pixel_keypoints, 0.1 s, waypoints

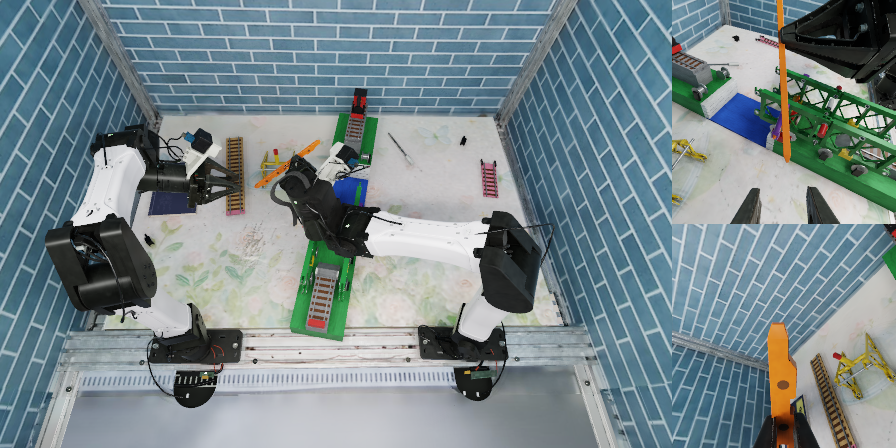R -78 -129 760, -27 -74 62, 50 44 74, 12. L -217 -87 771, 90 3 44, 27 76 -59, 30. Camera 890, 2 -49 -87

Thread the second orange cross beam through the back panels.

R474473506458405505463413494 L336432501399453498397426503
